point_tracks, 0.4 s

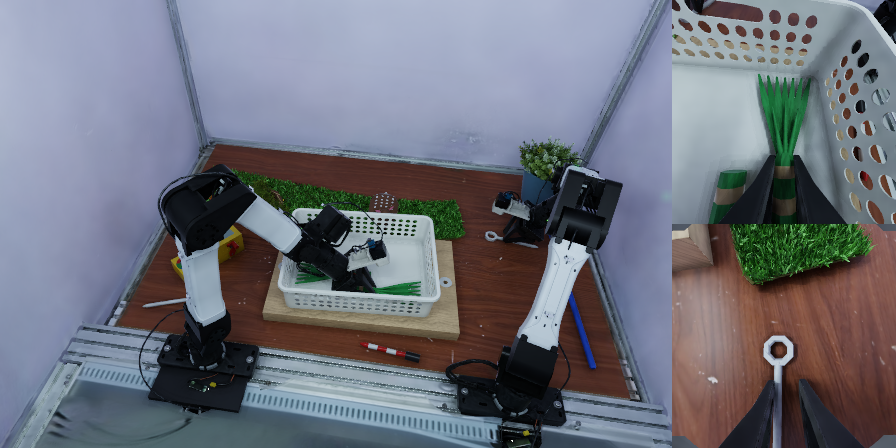R 454 29 1208, -51 46 73, 32 -69 66, 28. L 79 149 1035, 75 56 36, -8 61 -79, 20. Camera 882, 1 -71 -71
0: (546.3, 213.3, 1.121)
1: (507.3, 241.4, 1.193)
2: (508.6, 228.7, 1.224)
10: (330.8, 262.0, 0.992)
11: (370.6, 296.4, 1.019)
12: (371.0, 283.5, 1.051)

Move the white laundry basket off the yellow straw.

0: (553.8, 202.4, 1.082)
1: (514.1, 234.1, 1.150)
2: (515.0, 221.0, 1.184)
10: (330.3, 245.5, 0.952)
11: (371.8, 278.9, 0.986)
12: (372.0, 272.4, 1.002)
